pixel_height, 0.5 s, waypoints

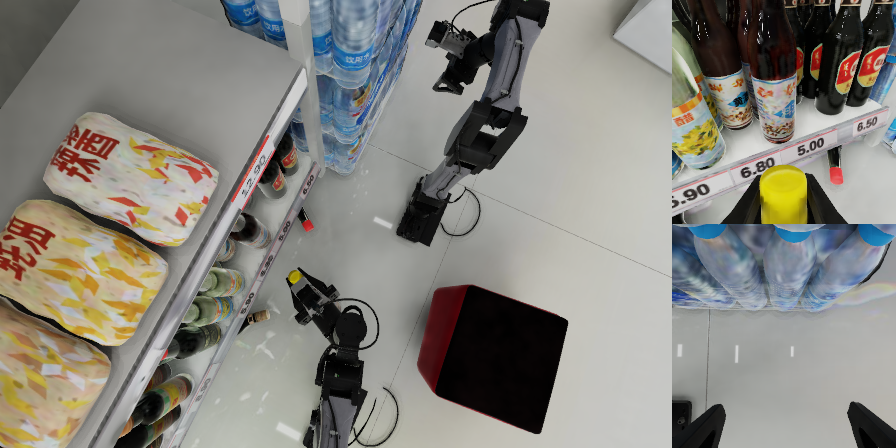R 274 736 538, -40 89 23, 41 -5 91, 92. L -88 725 20, -64 22 74, 76 2 65, 30. Camera 957, 0 98 19, 100 0 0

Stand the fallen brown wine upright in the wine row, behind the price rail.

R444071221 L288282278530492518470
